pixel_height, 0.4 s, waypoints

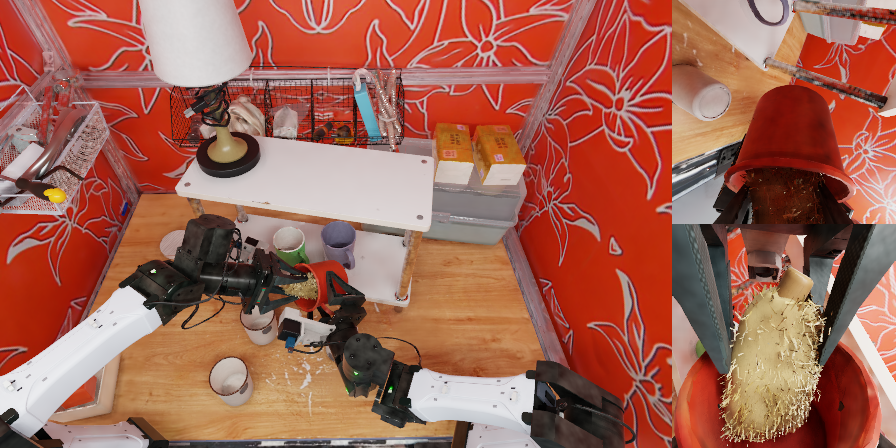R -31 635 373, -38 -2 92, 45 -88 16, 78. L -77 614 369, 85 49 18, 41 -84 34, 43. Camera 882, -1 76 64, 100 1 0

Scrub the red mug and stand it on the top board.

R323289249501501502489 L294287260517512513490
